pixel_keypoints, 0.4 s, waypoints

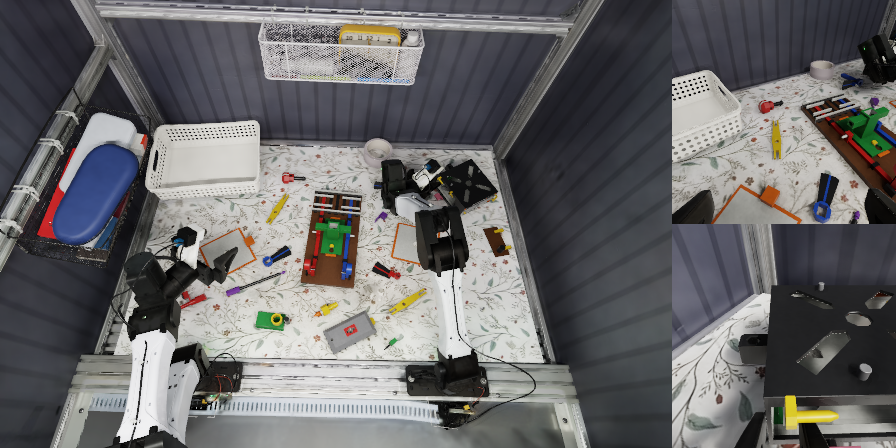R 313 -133 1143, 86 -27 44, 45 81 -37, 22. L -282 45 861, 50 -61 62, 85 46 -24, 92. Camera 981, 2 -48 -88

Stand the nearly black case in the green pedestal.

R571448509597429510602441514 L344581500401545500364512500
